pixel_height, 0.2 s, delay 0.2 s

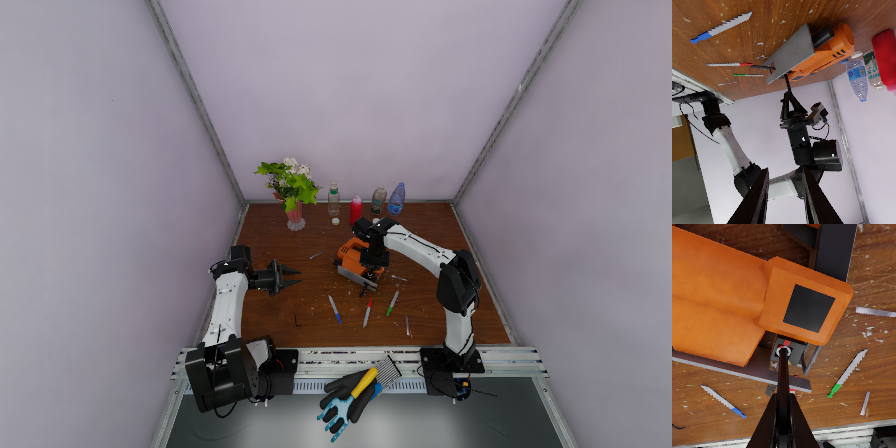R 143 779 411, 0 100 0, 98 0 -20, 9. L -123 685 329, 85 45 28, -19 -24 95, 26. Camera 895, 1 78 63, 100 -1 0

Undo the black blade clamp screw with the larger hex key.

R372268115501408500491 L297277210500500500501
